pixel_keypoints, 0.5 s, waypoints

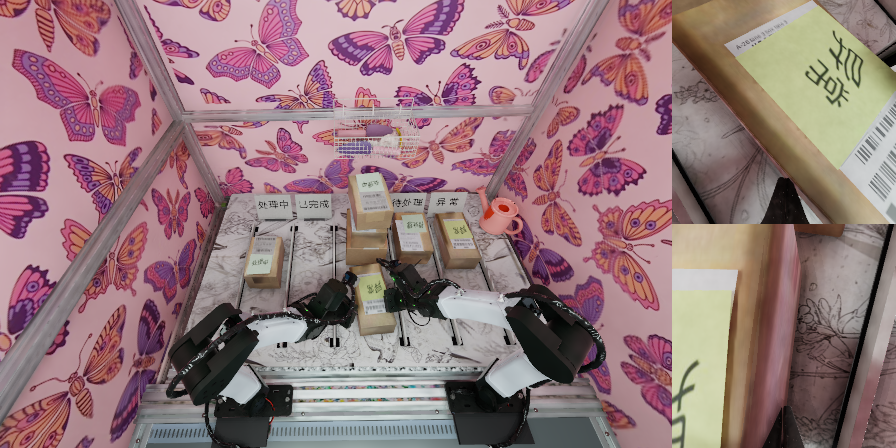R 168 238 905, -31 22 92, 94 -7 33, 0. L 50 251 868, 55 9 83, 78 31 -55, 0. Camera 887, -1 -62 -78

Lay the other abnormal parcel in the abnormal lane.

R570604460542605456546602459 L498622457528613450523609452
